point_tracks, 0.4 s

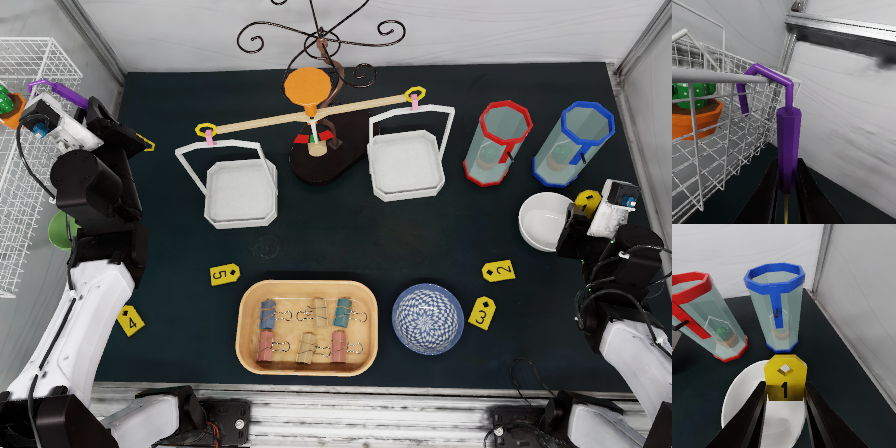R 429 -20 803, 19 -66 73, 98 17 -10, 35. L -364 -170 691, -39 -85 35, 86 -47 -18, 14. Camera 876, -7 -39 -92
0: (600.2, 262.3, 0.716)
1: (568.2, 209.5, 0.806)
2: (601.2, 214.9, 0.800)
10: (108.6, 175.2, 0.649)
11: (99.7, 103.4, 0.688)
12: (81.9, 115.4, 0.694)

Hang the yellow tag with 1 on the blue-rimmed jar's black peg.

0: (602.7, 247.7, 0.713)
1: (573.2, 191.2, 0.793)
2: (602.8, 194.3, 0.788)
10: (110.1, 176.6, 0.653)
11: (99.1, 109.4, 0.697)
12: (88.8, 116.3, 0.701)
